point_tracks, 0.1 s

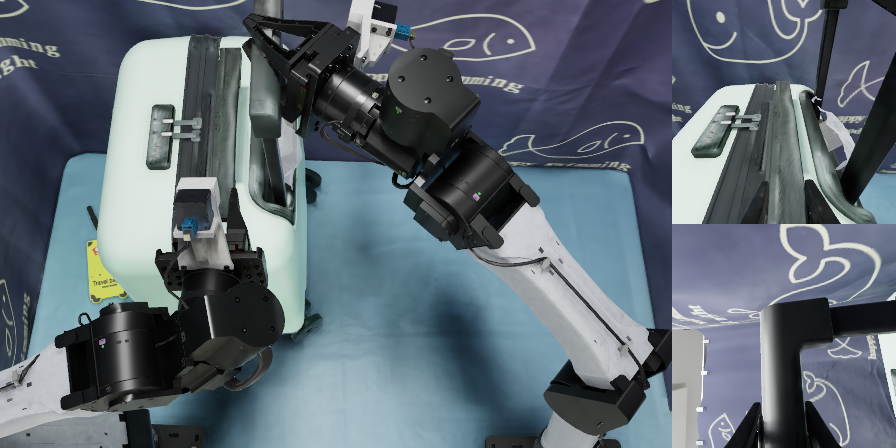R -74 -175 626, -80 -58 15, -16 45 88, 31. L -121 -24 704, -1 -84 54, 100 -2 0, 26. Camera 1061, 0 -40 -92
0: (359.9, 108.7, 0.608)
1: (258.3, 18.0, 0.603)
2: (255.4, 55.9, 0.649)
10: (210.5, 304.2, 0.639)
11: (242.4, 200.5, 0.704)
12: (199.1, 201.2, 0.704)

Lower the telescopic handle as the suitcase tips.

0: (363.6, 98.9, 0.593)
1: (265.1, -3.8, 0.578)
2: (256.5, 32.6, 0.621)
10: (215.5, 306.1, 0.641)
11: (237.7, 203.5, 0.706)
12: (218.8, 203.3, 0.706)
